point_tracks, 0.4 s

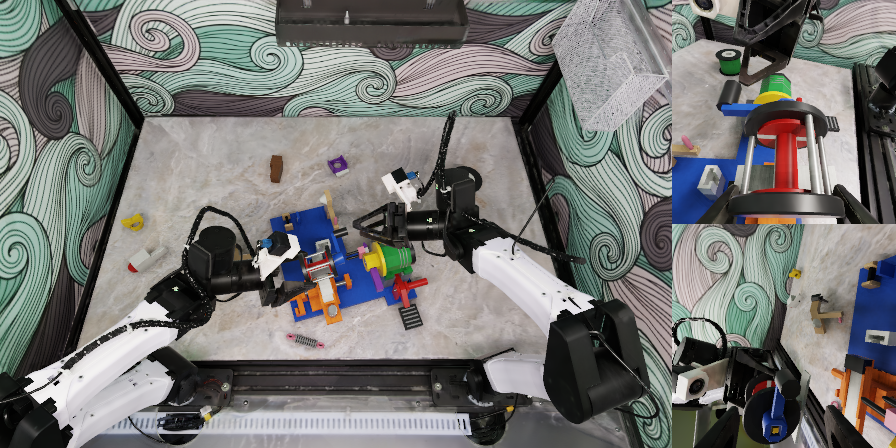R 51 8 763, -96 4 27, 28 26 93, 57. L -58 87 749, 90 -4 43, 28 81 -52, 64. Camera 890, 1 -48 -88
0: (425.9, 225.4, 0.730)
1: (358.0, 222.8, 0.727)
2: (366.5, 232.7, 0.798)
10: (242.0, 276.1, 0.698)
11: (310.9, 289.5, 0.728)
12: (300.2, 251.4, 0.771)

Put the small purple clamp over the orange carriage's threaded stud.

0: (424.8, 201.2, 0.752)
1: (358.2, 198.9, 0.770)
2: (374.8, 208.0, 0.846)
10: (250.9, 273.8, 0.719)
11: (312.8, 281.5, 0.766)
12: (307.4, 263.0, 0.790)
